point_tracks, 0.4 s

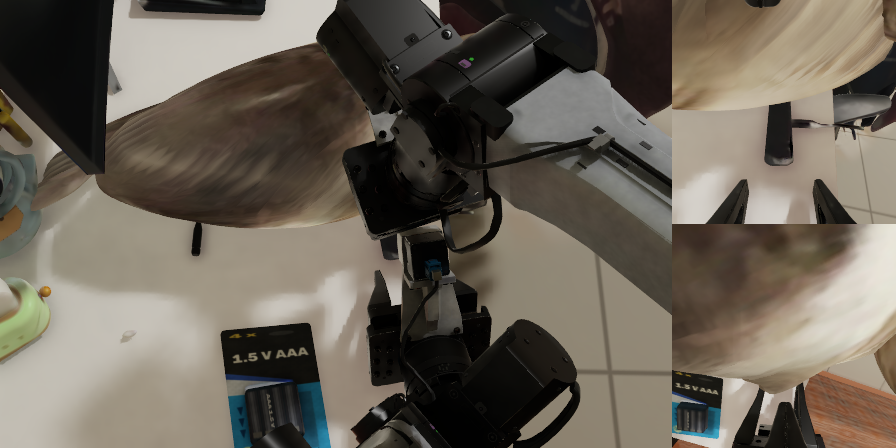R 56 -22 657, -7 18 98, 95 -30 12, 0. L 65 51 740, -16 -62 77, 99 -15 8, 48. Camera 727, 0 -38 -92
0: (432.7, 159.1, 0.539)
1: (393.4, 200.7, 0.656)
2: (416.4, 193.4, 0.658)
10: (440.9, 381.0, 0.647)
11: (443.2, 274.4, 0.742)
12: (370.7, 285.9, 0.737)

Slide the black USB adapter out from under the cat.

10: (440.6, 379.5, 0.648)
11: (442.5, 272.5, 0.743)
12: (370.3, 284.1, 0.737)
